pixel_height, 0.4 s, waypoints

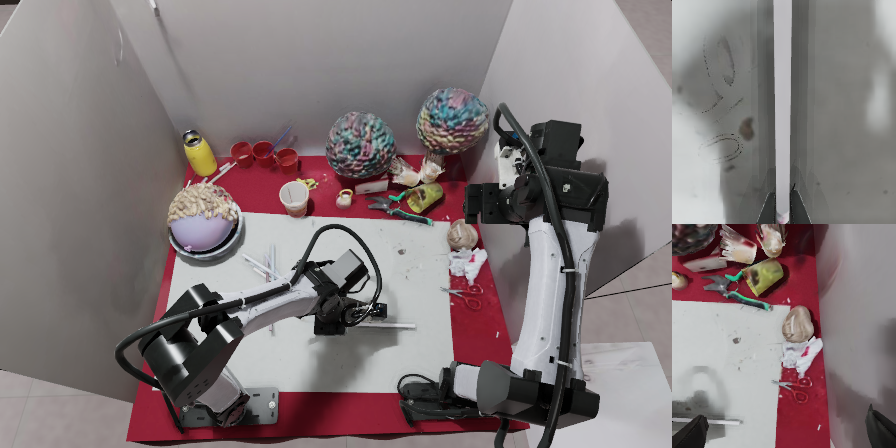R 273 624 385, 0 88 48, 100 0 0, 92. L -1 910 261, 20 98 -1, -5 -1 -100, 7. Camera 931, -1 87 49, 100 1 0

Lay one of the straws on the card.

R494207307 L339324017500499500535
